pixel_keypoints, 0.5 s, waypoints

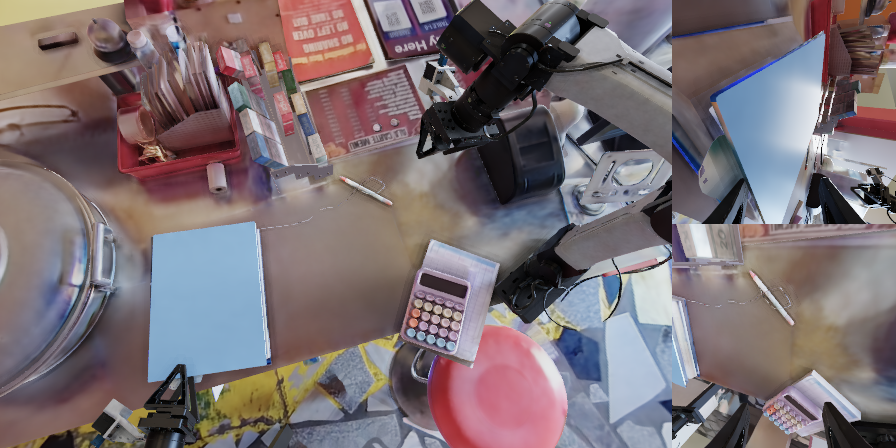R 171 -128 629, -31 38 87, 90 -18 40, 55. L -265 267 633, 1 -75 66, 7 -66 -75, 53. Camera 910, -1 -30 -95

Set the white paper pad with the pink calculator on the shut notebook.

R643321500580393498616387501 L327870492348747519356772502
